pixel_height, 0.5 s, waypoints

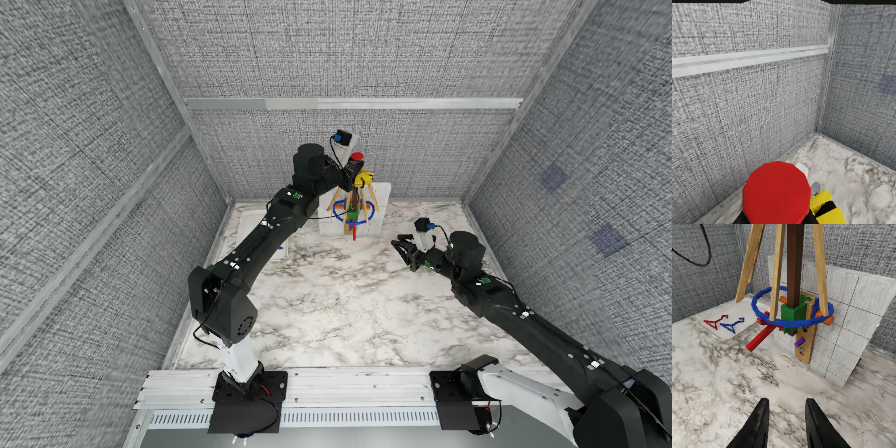R 184 544 389, -66 27 70, 73 0 68, 27. L 63 380 540, 71 8 70, 70 0 -71, 18. Camera 796, 0 77 64, 100 0 0

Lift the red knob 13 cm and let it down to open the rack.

R398241252500500500499 L358163416500500500498
